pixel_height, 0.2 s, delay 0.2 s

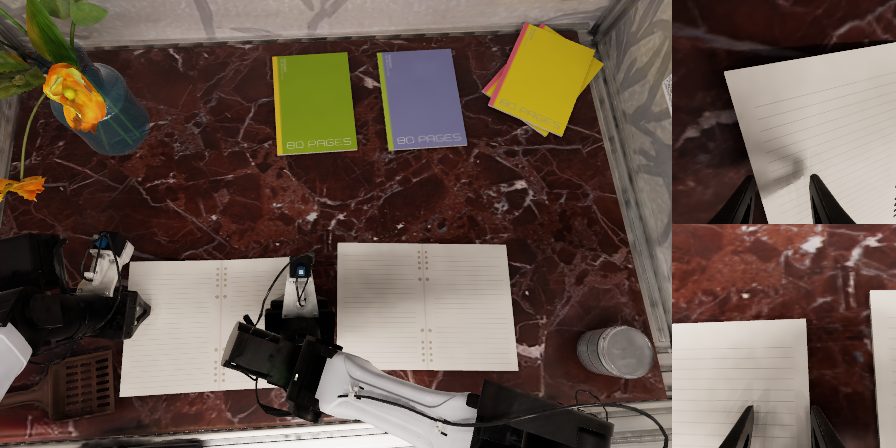R -51 742 82, -11 80 59, 99 10 4, 42. L -309 719 64, 19 97 15, 98 -18 -11, 40. Camera 758, 2 96 28, 100 -2 0

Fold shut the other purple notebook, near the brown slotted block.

R284304015496497510501 L143311059526511484499
